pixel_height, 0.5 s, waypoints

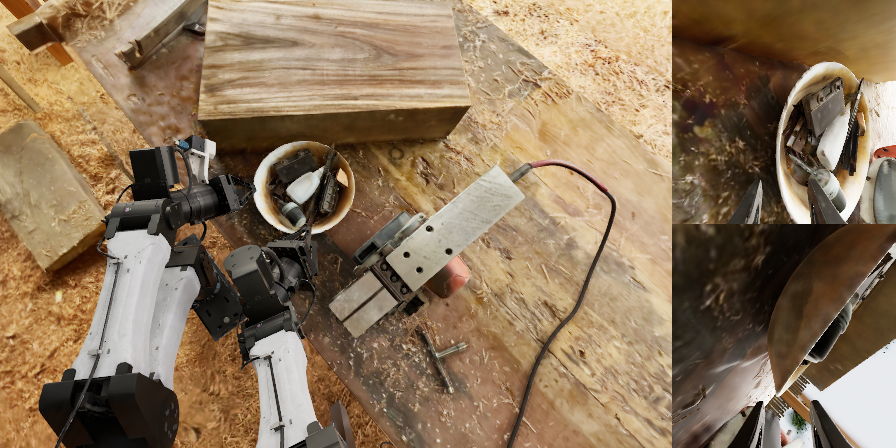R -37 675 182, 35 52 78, -26 -74 61, 34. L -165 667 274, 55 69 48, 78 -63 1, 35. Camera 748, 2 95 30, 100 -2 0

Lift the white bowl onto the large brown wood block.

R320228051501503498499 L257187051500500500499
